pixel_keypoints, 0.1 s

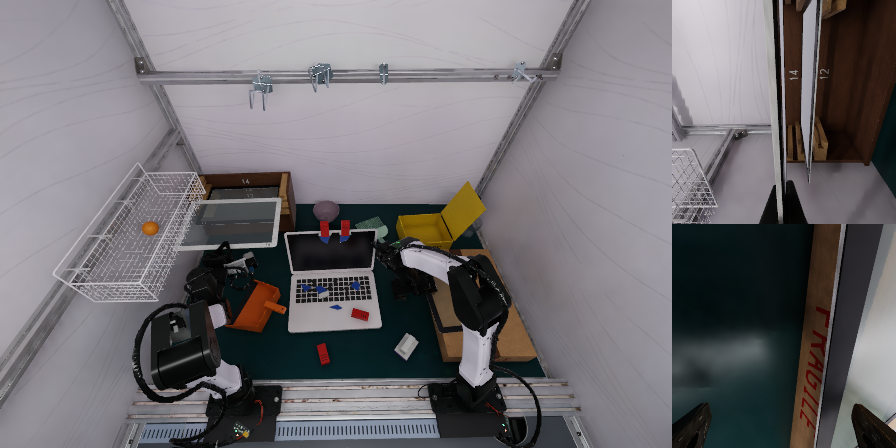R 278 238 911, 49 60 63, 87 -35 -34, 92. L -357 68 876, -5 -76 65, -4 65 76, 5. Camera 890, 0 -66 -75

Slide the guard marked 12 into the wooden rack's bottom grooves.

R572575484567606487598595490 L382580500391534496389529504
